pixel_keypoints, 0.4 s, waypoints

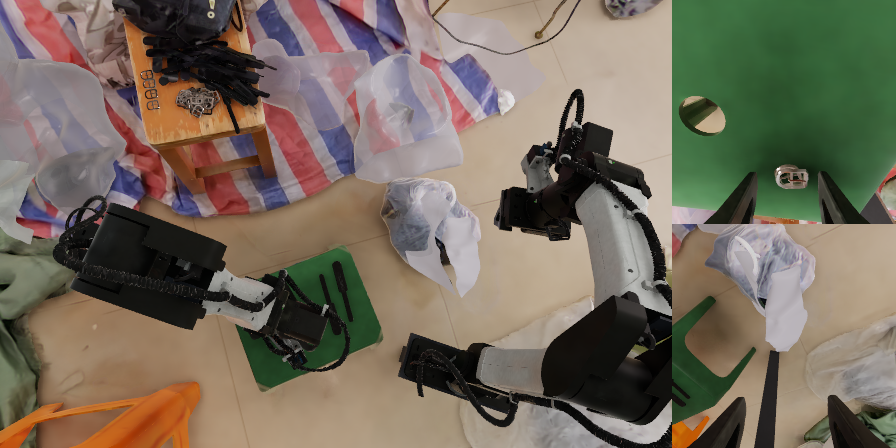R 317 -3 825, -9 21 97, 99 15 6, 58. L -127 170 918, -9 20 98, -85 50 -18, 43. Camera 1239, 9 -20 -98

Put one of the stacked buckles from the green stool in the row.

R714472500654492500700503501 L432627503419642502450615504
